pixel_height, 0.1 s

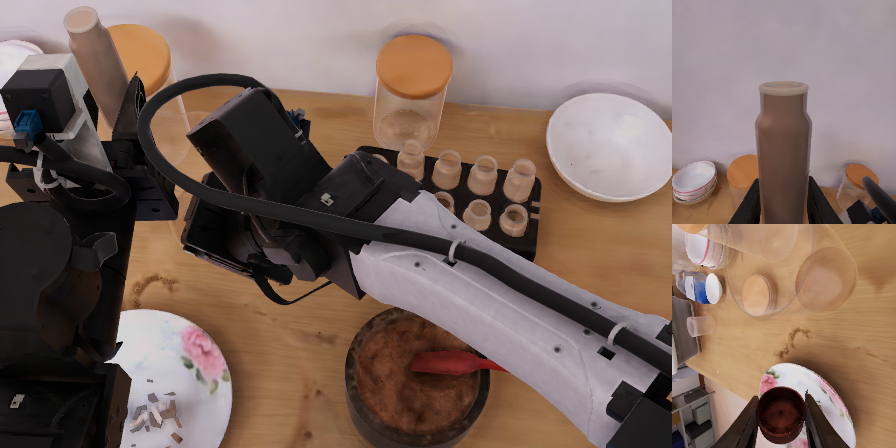R -118 629 331, -54 78 32, 80 59 -11, 31. L -164 451 357, 2 -4 100, 100 -9 -3, 29. Camera 799, 0 88 48, 100 0 0

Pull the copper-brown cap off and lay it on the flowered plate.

R205266139522491480483 L070078385507499502485
